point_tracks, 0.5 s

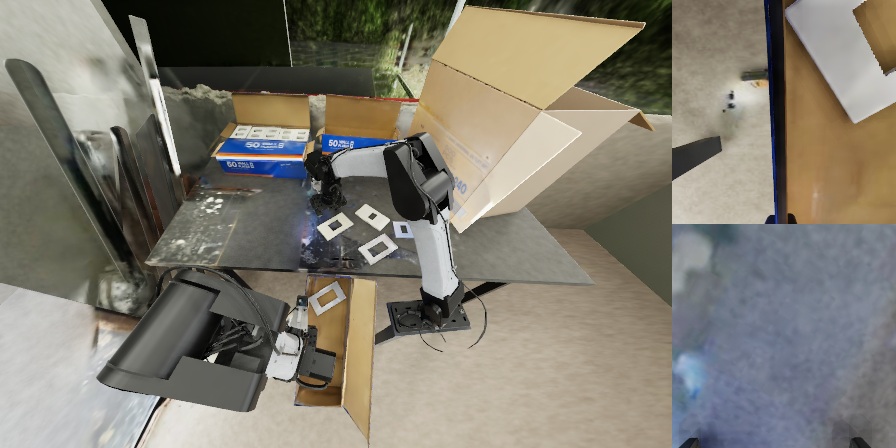R -33 -50 712, -10 44 89, 88 -38 29, 68. L -106 336 597, -2 20 98, 100 8 0, 4. Camera 559, 4 -60 -80
0: (329.6, 192.3, 0.605)
1: (316.8, 215.2, 0.699)
2: (337.5, 206.8, 0.724)
10: (295.6, 346.1, 0.480)
11: (306.5, 330.0, 0.597)
12: (299.1, 329.4, 0.597)

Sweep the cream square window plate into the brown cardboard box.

0: (329.3, 192.6, 0.605)
1: (315.8, 215.6, 0.698)
2: (336.7, 207.3, 0.726)
10: (295.7, 346.1, 0.479)
11: (305.9, 329.9, 0.597)
12: (299.7, 329.4, 0.597)
